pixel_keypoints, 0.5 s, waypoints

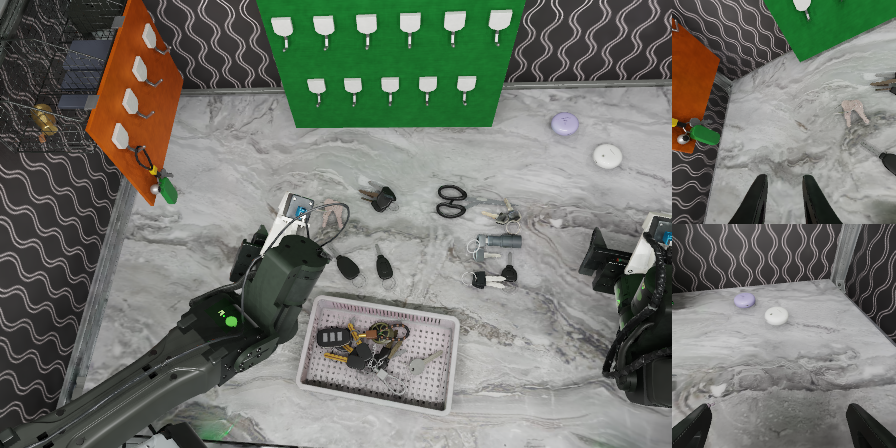R 452 26 810, 26 -68 69, 97 19 -18, 90. L -94 16 764, -12 -53 84, 91 27 30, 24. Camera 868, -11 -45 -89

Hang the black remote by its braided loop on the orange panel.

R801616500 L455620490498597496479556514
